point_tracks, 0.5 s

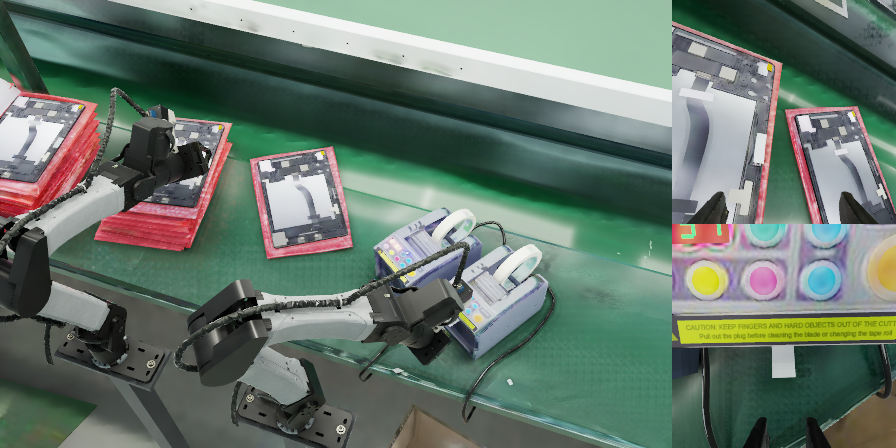R 176 204 1218, 43 25 87, 59 65 -48, 23. L -288 -134 1358, 27 -28 92, 92 -20 -33, 65. Camera 1203, -1 -59 -81
0: (411.7, 328.9, 1.114)
1: (425.8, 328.1, 1.229)
2: (441.5, 345.6, 1.208)
10: (162.4, 169.6, 1.247)
11: (211.1, 152.5, 1.343)
12: (175.1, 162.2, 1.372)

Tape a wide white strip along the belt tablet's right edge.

0: (419.9, 321.7, 1.116)
1: (433.4, 321.0, 1.231)
2: (449.5, 338.6, 1.210)
10: (162.4, 169.5, 1.247)
11: (211.2, 152.4, 1.343)
12: (175.0, 162.1, 1.372)
